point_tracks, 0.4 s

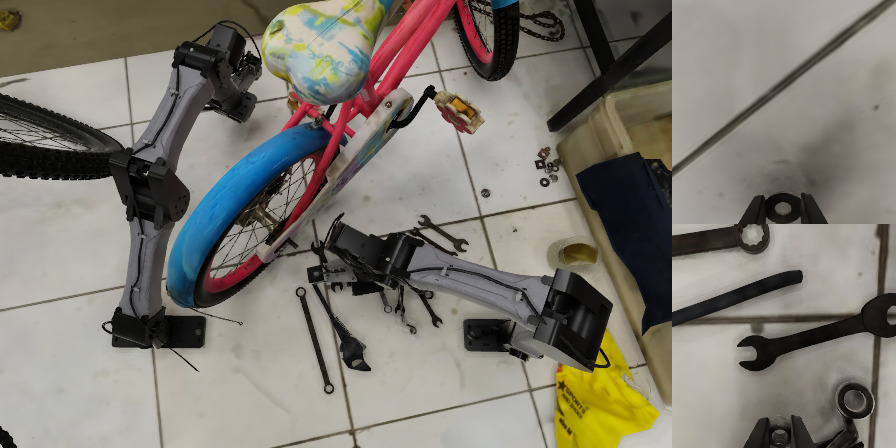R 32 108 822, -29 25 92, -17 -96 21, 13. L -229 -267 912, 4 9 100, 89 44 -8, 22. Camera 881, 1 -21 -98
0: (371.0, 265.0, 0.711)
1: (352.0, 281.0, 0.818)
2: (349.3, 265.8, 0.825)
10: (225.0, 92.7, 0.793)
11: (249.3, 117.9, 0.910)
12: (234.1, 110.6, 0.914)

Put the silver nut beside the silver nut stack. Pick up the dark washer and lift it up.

0: (397.7, 249.5, 0.710)
1: (375.2, 266.7, 0.818)
2: (372.7, 253.9, 0.824)
10: (217.5, 85.8, 0.725)
11: (250.7, 110.6, 0.839)
12: (236.5, 105.5, 0.846)
